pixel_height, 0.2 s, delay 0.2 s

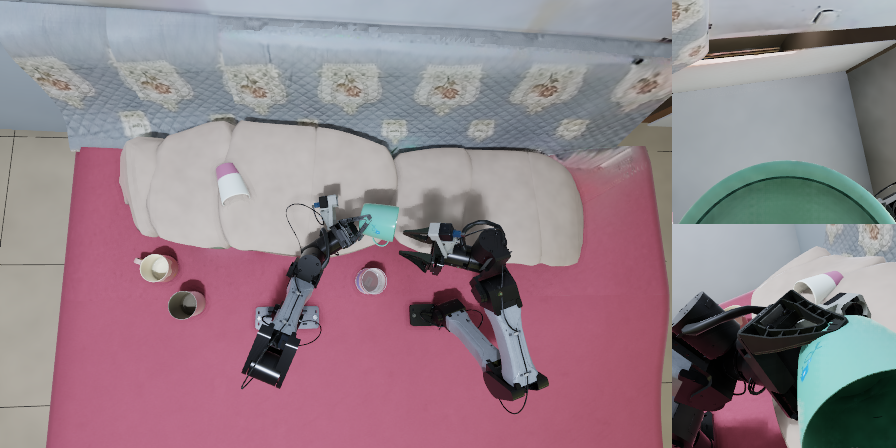R 241 852 87, -94 22 25, 30 26 92, 51. L 163 906 154, 80 -34 49, -29 -94 -18, 80. Camera 1220, 9 98 15, 100 -9 0

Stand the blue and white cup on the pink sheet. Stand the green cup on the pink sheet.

R392238346491505498499 L369219314500500500480
